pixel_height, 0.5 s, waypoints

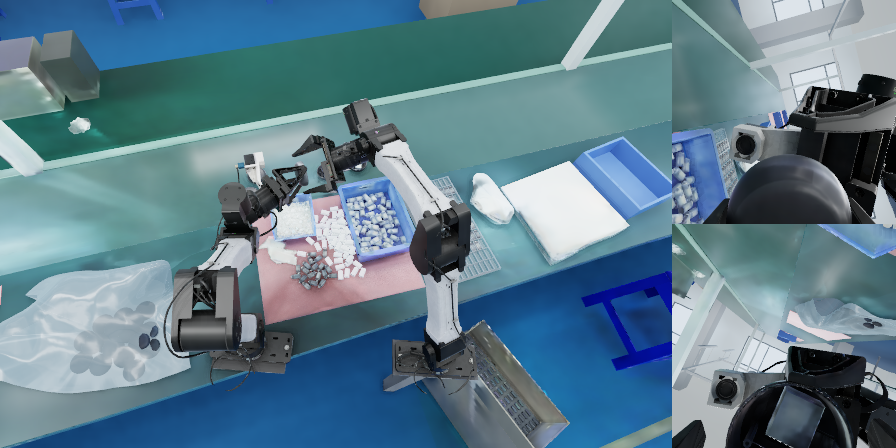R -62 696 522, -89 44 -10, 30 42 -86, 92. L -67 700 516, 76 -3 65, 14 -97 -21, 59. Camera 940, 2 88 48, 100 -2 0

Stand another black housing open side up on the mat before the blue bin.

R303173244500500500459 L301175240500500500489
